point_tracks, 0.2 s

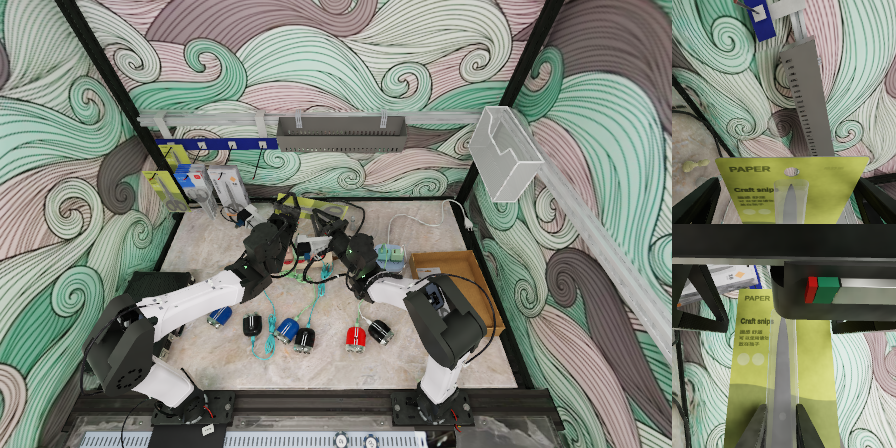R -57 -25 796, -63 -71 33, 28 -60 -75, 20. L -130 -43 786, 12 -75 65, 29 -60 -74, 95. Camera 883, -1 -64 -77
0: (343.0, 246.6, 0.757)
1: (314.0, 219.3, 0.811)
2: (317.2, 210.4, 0.781)
10: (277.4, 242.8, 0.708)
11: (292.4, 193.9, 0.743)
12: (285.2, 220.9, 0.829)

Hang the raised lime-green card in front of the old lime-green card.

0: (343.0, 246.6, 0.757)
1: (314.2, 218.6, 0.809)
2: (317.0, 211.0, 0.783)
10: (277.5, 242.7, 0.708)
11: (292.3, 194.5, 0.745)
12: (285.4, 220.4, 0.827)
